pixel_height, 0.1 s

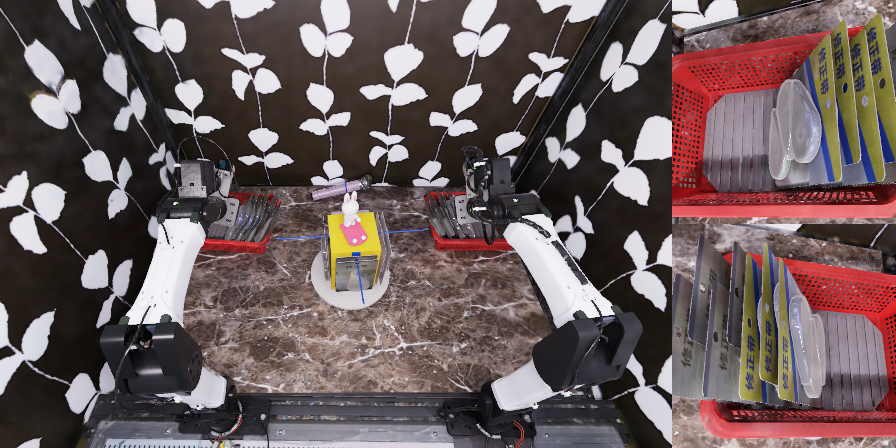R 346 607 555, 17 70 69, 97 -24 0, 20. L -279 609 550, -10 71 70, 97 24 -11, 20. Camera 874, 1 78 63, 100 -1 0

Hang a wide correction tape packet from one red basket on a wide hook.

R469204254499500502499 L231205253499499499499
